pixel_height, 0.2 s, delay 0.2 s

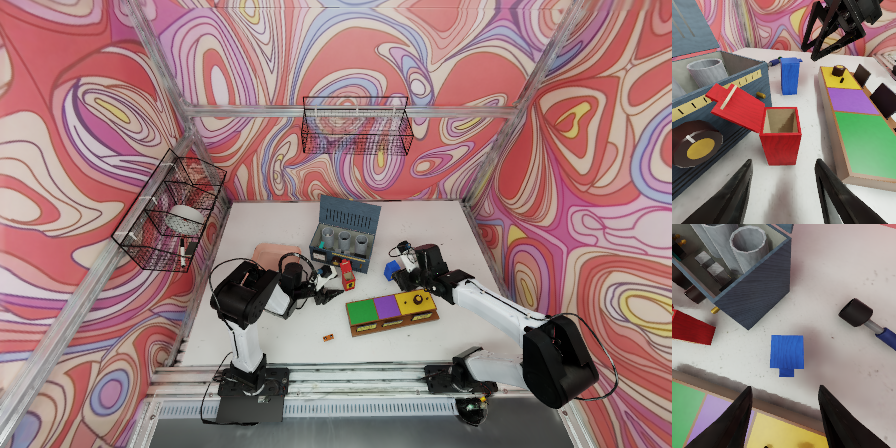R 226 789 428, -31 78 55, 89 2 46, 61. L 3 834 410, 89 31 33, 34 0 -94, 56. Camera 886, 0 77 64, 100 0 0

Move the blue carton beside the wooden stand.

R402272100503503499501 L337284052499500500501
